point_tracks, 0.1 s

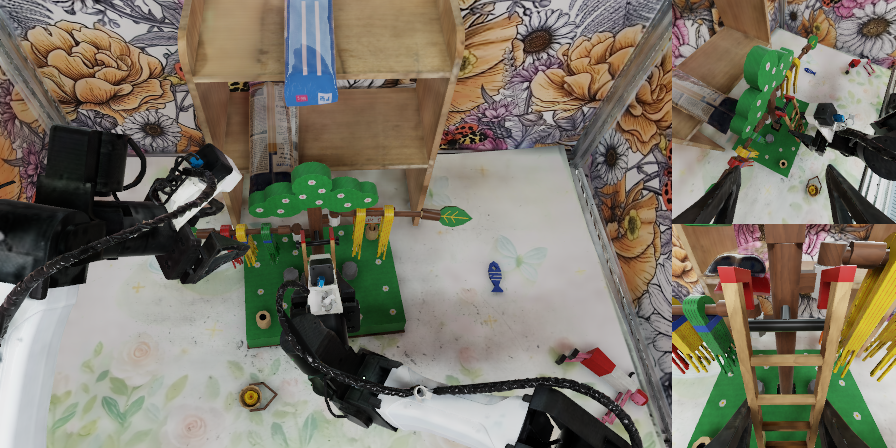R -24 89 819, -11 -67 73, 99 -10 5, 49. L -137 5 629, 65 0 76, 52 73 -44, 68. Camera 926, 1 -53 -85
0: (328.0, 341.1, 0.731)
1: (299.8, 281.2, 0.817)
2: (342.3, 276.7, 0.821)
10: (134.6, 228.4, 0.538)
11: (241.5, 254.8, 0.609)
12: (211.7, 203.0, 0.649)

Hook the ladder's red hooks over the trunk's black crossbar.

0: (327.5, 337.2, 0.735)
1: (300.9, 277.6, 0.821)
2: (339.7, 273.8, 0.825)
10: (134.6, 228.4, 0.538)
11: (241.8, 255.2, 0.609)
12: (211.5, 202.6, 0.649)
